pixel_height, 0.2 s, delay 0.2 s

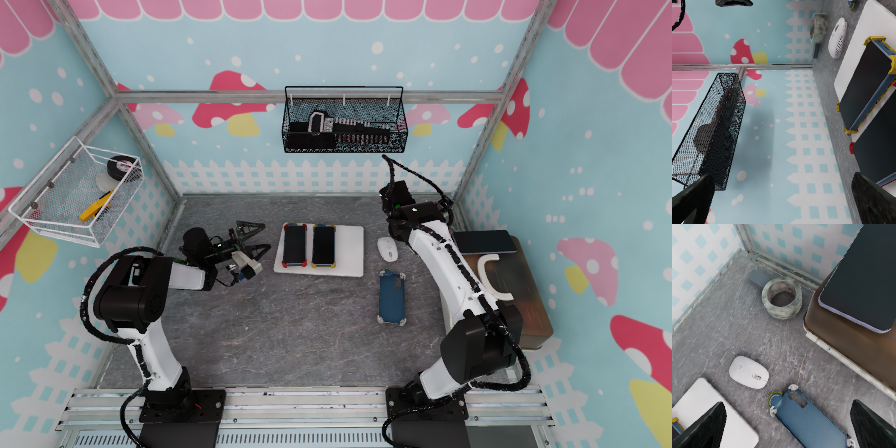R 235 641 477, 49 75 45, 59 11 -80, 90. L -211 722 526, 91 1 42, -1 100 -2, 100. Camera 896, 0 78 63, 100 -1 0

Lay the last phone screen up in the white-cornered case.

R467235259489560490499 L264237174500500500501
